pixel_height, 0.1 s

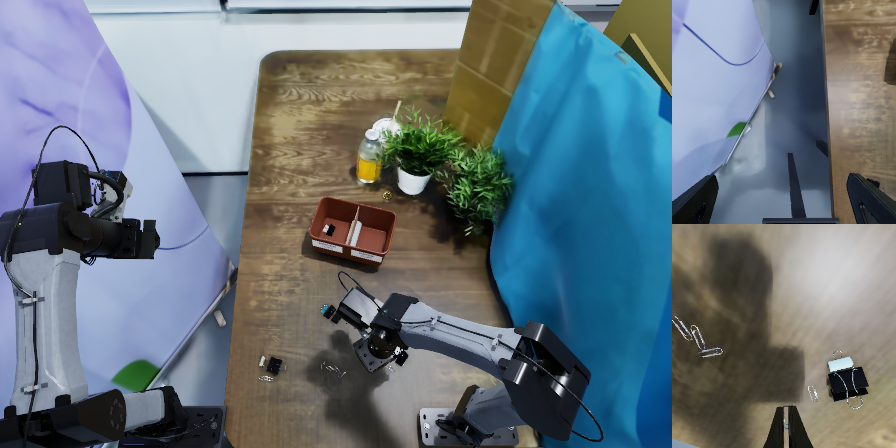R 99 907 244, -4 100 0, 84 3 54, 5. L -371 653 385, 0 89 46, 100 0 0, 92. Camera 965, 1 84 55, 100 -1 0

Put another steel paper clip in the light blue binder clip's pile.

R389360038500465495495 L131241312500500500501
